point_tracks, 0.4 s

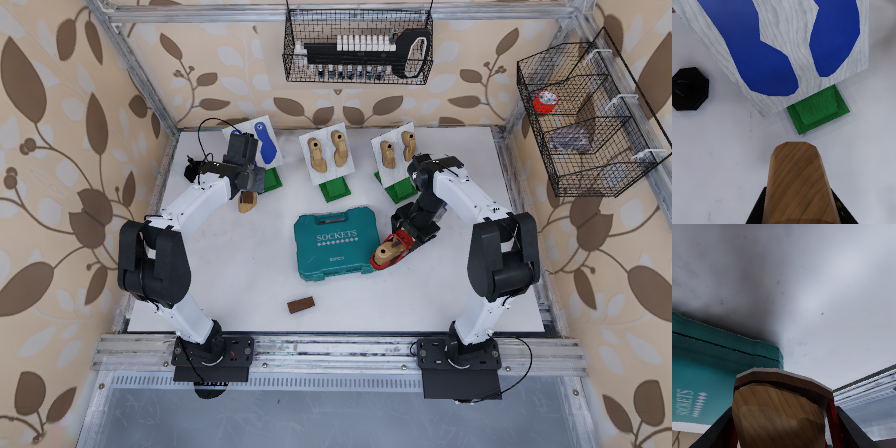R 179 44 916, -26 64 72, 62 69 -39, 61. L -244 -128 974, -12 -13 98, 99 9 13, 34. Camera 947, -2 -47 -88
0: (424.5, 210.0, 0.830)
1: (393.8, 230.0, 0.932)
2: (415.1, 251.8, 0.901)
10: (242.3, 178.2, 0.856)
11: (258.4, 179.3, 0.978)
12: (238.7, 177.2, 0.971)

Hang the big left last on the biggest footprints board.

0: (424.4, 210.0, 0.830)
1: (398.9, 235.3, 0.925)
2: (409.6, 246.1, 0.909)
10: (257.3, 154.7, 0.847)
11: (260.2, 148.3, 0.959)
12: (253.0, 149.9, 0.956)
